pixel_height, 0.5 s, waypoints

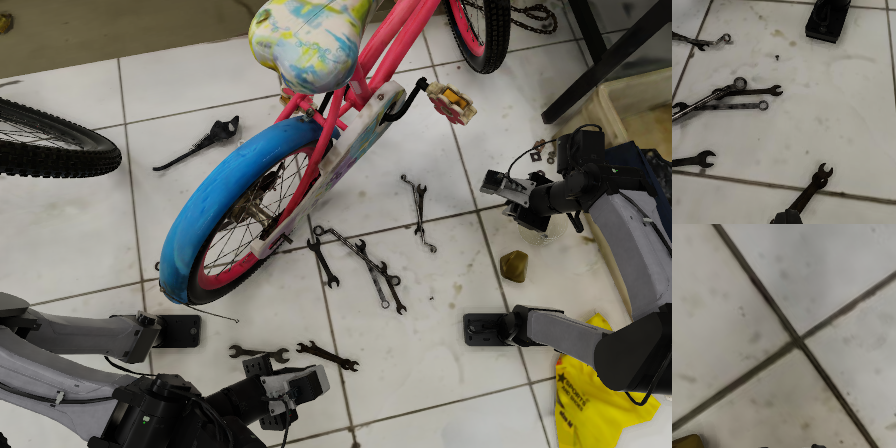R 373 764 203, -20 97 11, 39 -3 92, 20. L -37 631 -99, 73 63 27, 34 1 -94, 0. Camera 874, 1 98 21, 100 -1 0

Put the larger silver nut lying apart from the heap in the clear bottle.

R553214109490496480495 L309370244
